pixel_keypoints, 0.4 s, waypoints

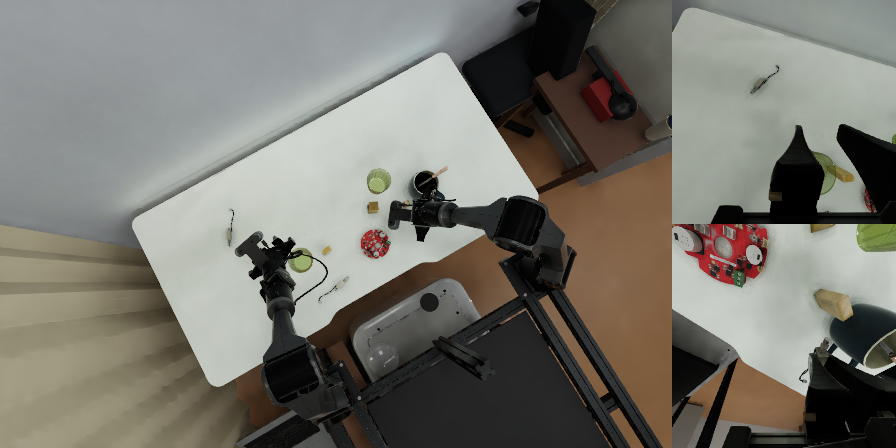R 257 -24 1184, 22 0 98, 13 -99 -3, 12. L -181 60 1098, -23 -39 89, 76 -64 -9, 44. Camera 1258, 0 -15 -99

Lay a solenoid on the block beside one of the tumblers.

R581473470577486473582478474 L388533525405512535386522528
